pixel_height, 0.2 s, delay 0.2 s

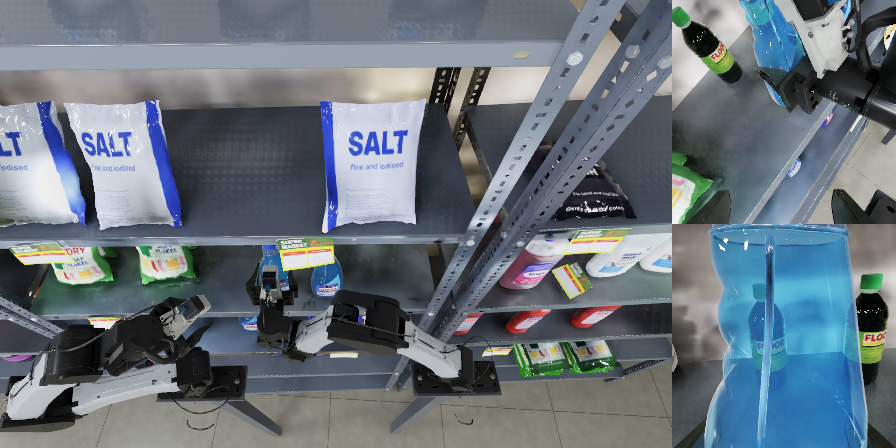R -164 854 436, -2 -3 100, 100 6 2, 75. L -297 771 282, 48 60 64, 60 30 -74, 60. Camera 1358, -1 83 55, 100 1 0

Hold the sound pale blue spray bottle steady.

R268272469501487490460 L199315584500497499501
